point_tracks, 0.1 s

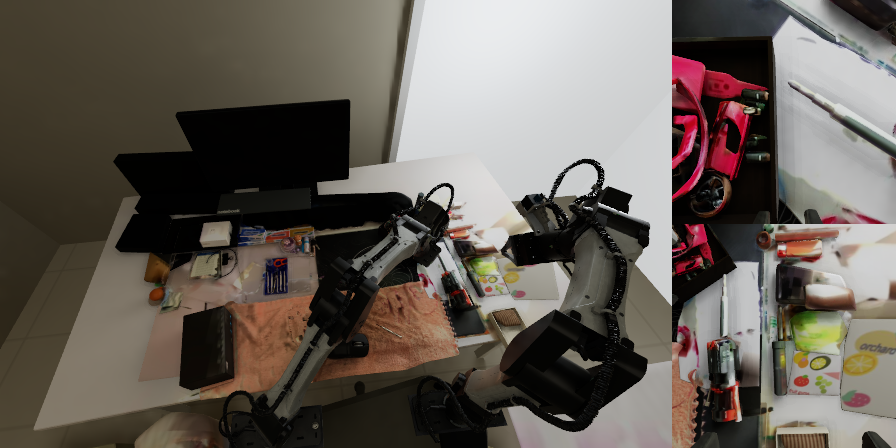R 434 60 683, -7 16 98, 99 -13 9, 67. L 262 89 868, 39 30 87, 67 56 -49, 17. Camera 804, -2 -62 -79
0: (561.6, 244.8, 0.565)
1: (502.0, 251.9, 0.679)
2: (536.1, 246.7, 0.687)
10: (417.2, 244.0, 0.764)
11: (427.9, 257.3, 0.859)
12: (417.9, 249.8, 0.877)

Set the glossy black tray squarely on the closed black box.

0: (561.5, 245.0, 0.570)
1: (502.1, 252.3, 0.684)
2: (535.1, 246.8, 0.693)
10: (417.7, 241.1, 0.762)
11: (428.4, 253.0, 0.860)
12: (418.5, 245.7, 0.877)
